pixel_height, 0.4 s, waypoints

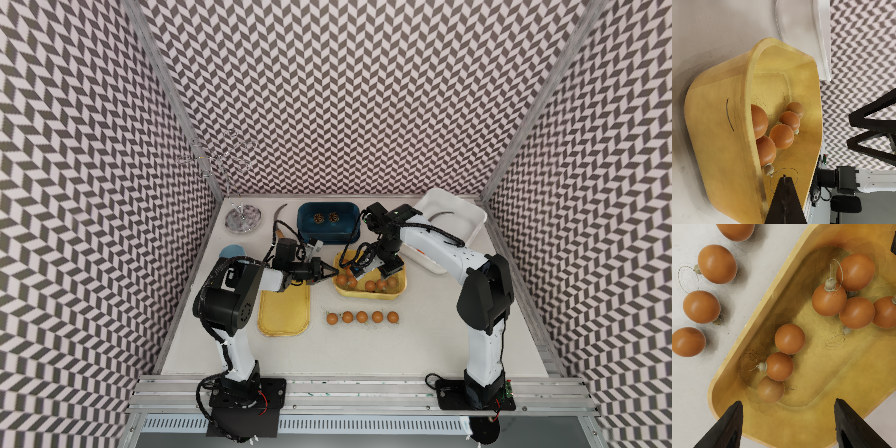R 128 755 421, -13 99 -5, -51 -3 86, 58. L -6 806 446, 94 31 15, 34 -92 -17, 0. Camera 882, 0 78 63, 100 0 0

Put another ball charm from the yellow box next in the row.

R375271099497482498501 L334274067496499503500
